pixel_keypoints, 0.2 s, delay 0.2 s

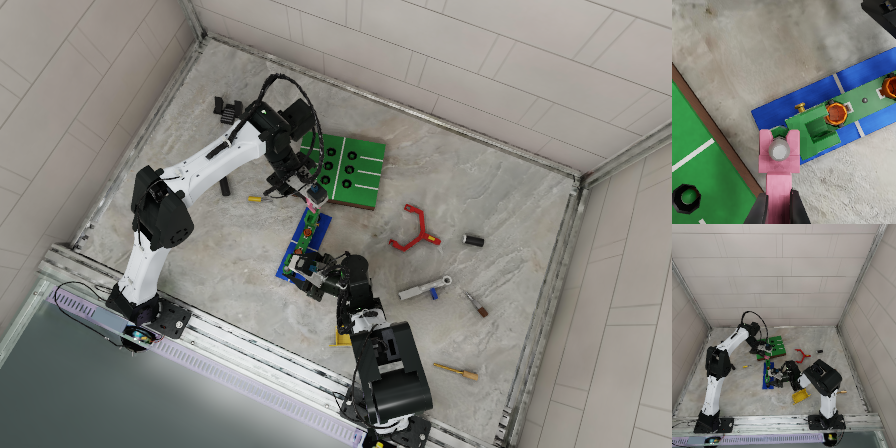R -103 99 941, -89 -29 36, -39 89 -24, 46. L -72 -65 948, 34 58 74, -73 66 -18, 12. Camera 1012, 0 -26 -97

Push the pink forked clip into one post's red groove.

R501589503458558497454569508 L446405501460471497478447502
